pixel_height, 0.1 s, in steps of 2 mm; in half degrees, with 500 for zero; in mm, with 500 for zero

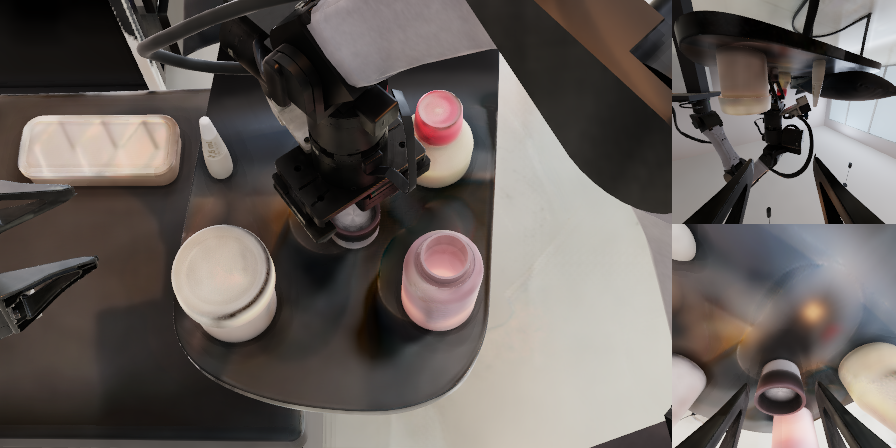R -17 689 325, 0 100 0, 81 0 58, 65. L -227 598 268, 89 18 42, -42 2 91, 59. Camera 1328, -4 91 41, 100 5 0

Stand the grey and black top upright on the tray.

R353213315498500499502 L068231365500500500501
